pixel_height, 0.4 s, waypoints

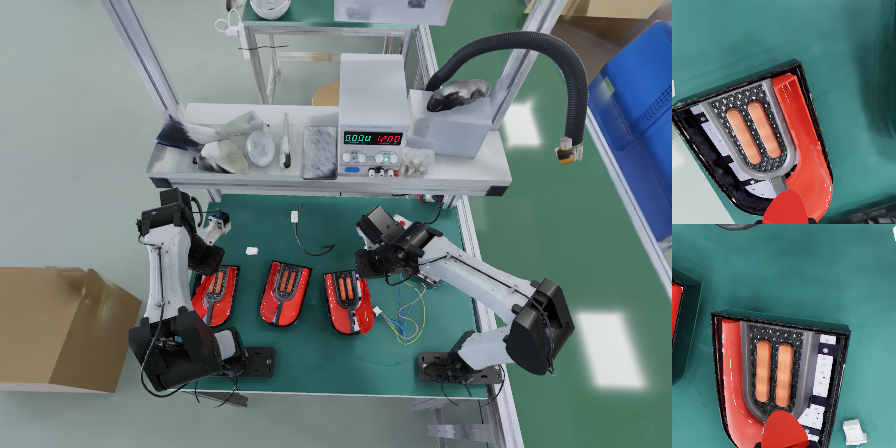R 74 827 347, -34 93 14, 92 30 23, 19. L -296 811 347, 5 100 6, 93 -2 -37, 18. Camera 971, 1 86 50, 100 -1 0

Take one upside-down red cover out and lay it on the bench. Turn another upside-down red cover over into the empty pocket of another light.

R364268178523490532494 L238268166501541510494
